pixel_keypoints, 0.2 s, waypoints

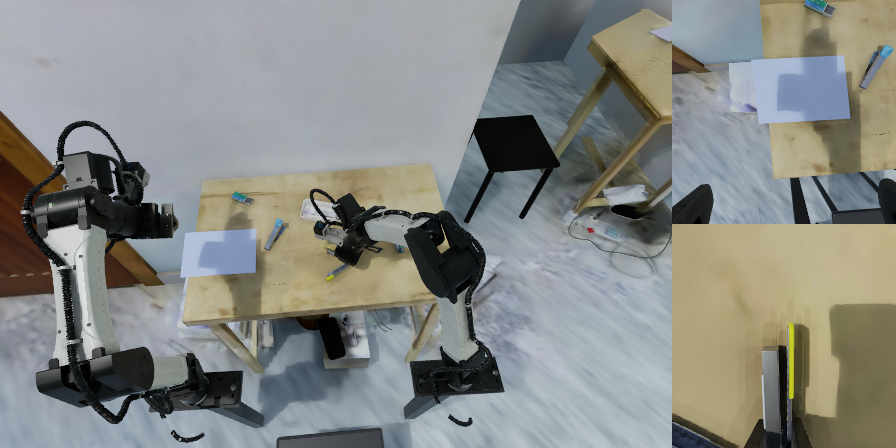R 20 92 1069, -28 41 87, 42 -76 50, 13. L -388 2 775, 1 9 100, 100 -4 -1, 94. Camera 959, -2 -55 -84

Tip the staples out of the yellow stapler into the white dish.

R520524500506552502508542498
